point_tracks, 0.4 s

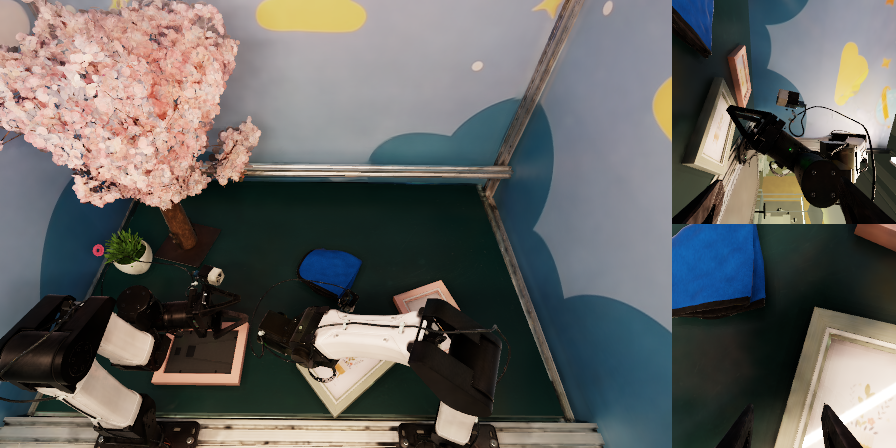R -14 249 833, 17 12 98, 81 55 -21, 49. L -208 182 772, 99 -8 8, 0 -65 -76, 84. Camera 868, 0 -64 -77
0: (318.2, 343.6, 0.715)
1: (317.8, 323.8, 0.840)
2: (342.1, 342.3, 0.826)
10: (179.6, 315.6, 0.763)
11: (232.6, 297.6, 0.733)
12: (242.4, 321.0, 0.811)

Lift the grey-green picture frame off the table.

0: (314.1, 338.6, 0.732)
1: (323.1, 327.4, 0.855)
2: (343.9, 348.6, 0.827)
10: (179.5, 315.5, 0.763)
11: (232.6, 297.6, 0.732)
12: (242.4, 321.0, 0.811)
